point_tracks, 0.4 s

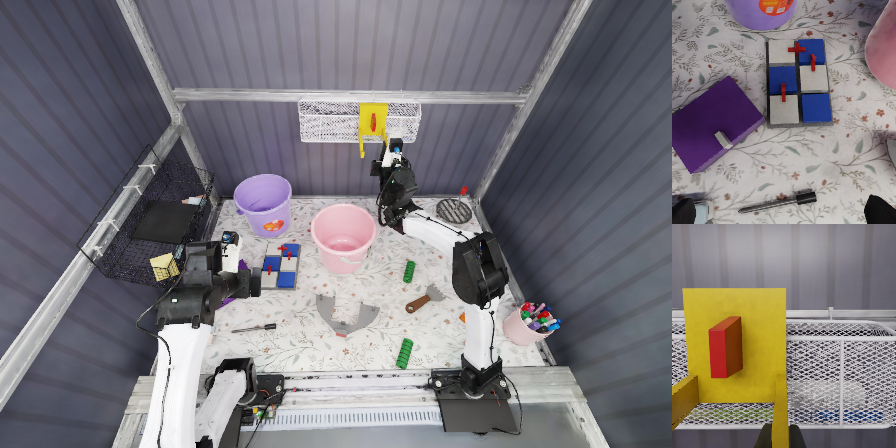R 152 -238 835, -1 -93 37, 100 0 3, 8. L -243 133 700, 2 0 100, 100 4 -2, 93. Camera 878, 1 -64 -76
0: (389.5, 179.9, 0.790)
1: (381.5, 145.6, 0.834)
2: (390.7, 145.7, 0.835)
10: (219.5, 286.8, 0.580)
11: (262.4, 277.0, 0.699)
12: (218.4, 275.1, 0.701)

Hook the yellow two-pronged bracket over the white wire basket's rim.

0: (387.9, 182.4, 0.799)
1: (381.1, 148.5, 0.844)
2: (387.6, 148.5, 0.845)
10: (219.6, 286.8, 0.580)
11: (262.4, 277.1, 0.699)
12: (218.4, 275.1, 0.701)
